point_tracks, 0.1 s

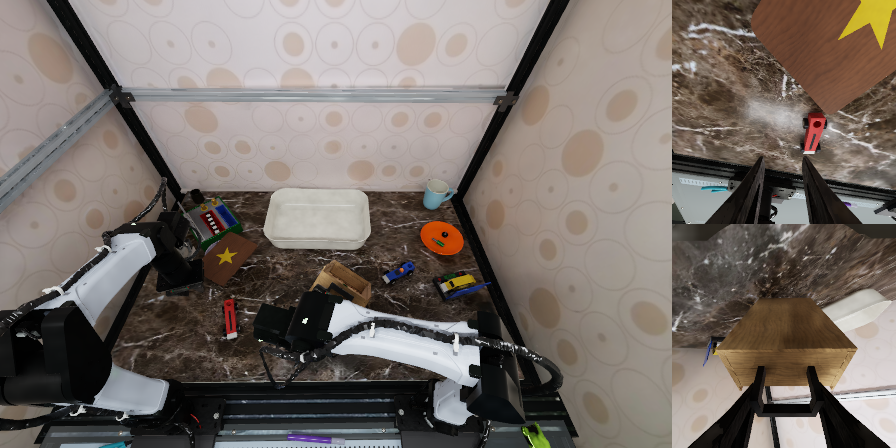R 0 174 614, 20 -9 97, -84 -53 12, 60. L -380 178 724, -1 63 77, 96 -22 19, 38. Camera 795, 1 -64 -77
0: (322.9, 324.5, 0.497)
1: (350.9, 310.4, 0.609)
2: (321.5, 290.4, 0.618)
10: (173.8, 267.5, 0.631)
11: (205.6, 287.4, 0.729)
12: (182.9, 293.2, 0.718)

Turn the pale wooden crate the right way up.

0: (311.2, 326.0, 0.505)
1: (337.3, 323.8, 0.615)
2: (310.1, 303.6, 0.630)
10: (173.8, 267.5, 0.631)
11: (205.7, 287.4, 0.729)
12: (182.7, 293.3, 0.718)
